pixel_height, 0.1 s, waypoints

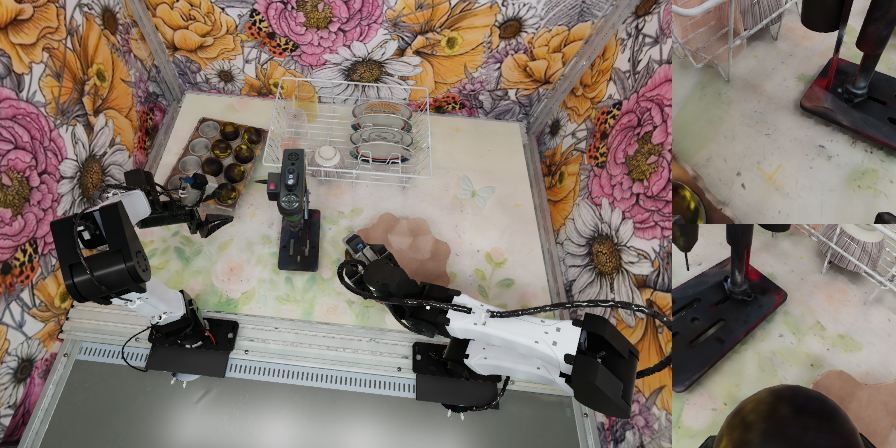R 67 766 315, -41 53 75, 78 -22 58, 56. L -266 794 457, 80 45 40, 47 -5 -88, 81. Camera 895, 2 89 46, 100 -2 0

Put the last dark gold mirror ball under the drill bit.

R340259129520516517498 L240223091508521491501
